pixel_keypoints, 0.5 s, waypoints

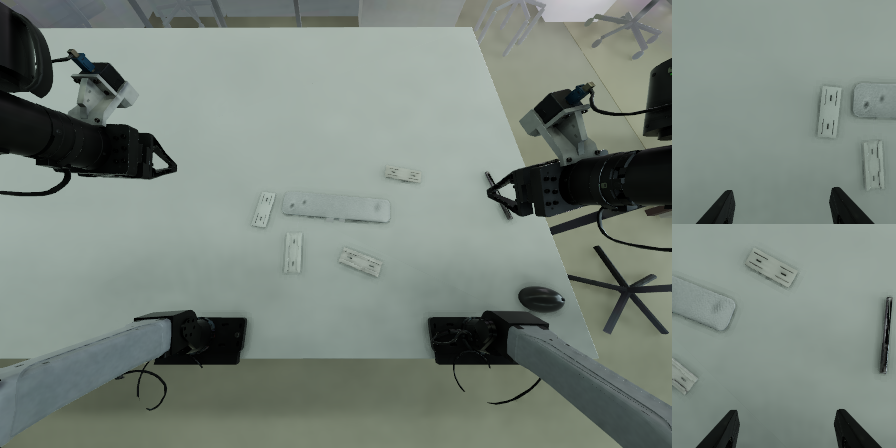R 293 -60 357, -14 -9 99, 96 -25 11, 62. L -315 -99 366, 4 0 100, 100 5 -4, 61. Camera 558, 0 -36 -93

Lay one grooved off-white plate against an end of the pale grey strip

R629529835565548706584506732 L357419900408461779376456777
